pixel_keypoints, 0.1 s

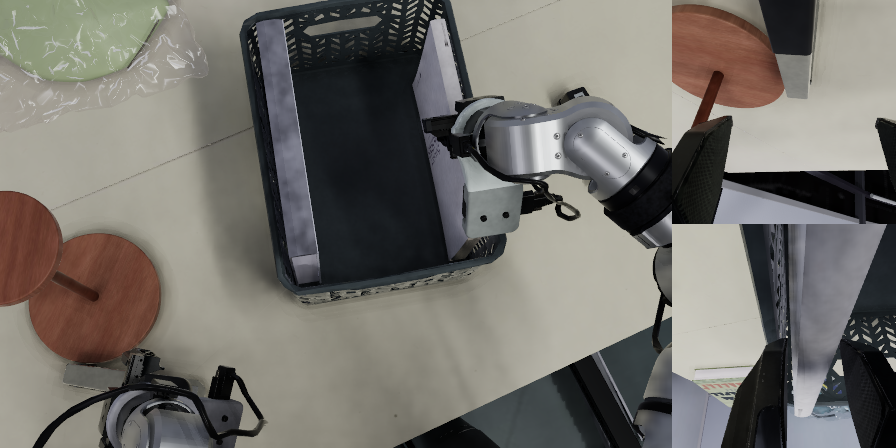R 120 -95 737, -10 -20 97, -99 15 -7, 26. L -201 163 712, -43 2 90, -22 97 -12, 69. Camera 833, 0 -26 -97

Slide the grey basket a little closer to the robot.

R664365483652340485601353485 L315801500277832500301685500
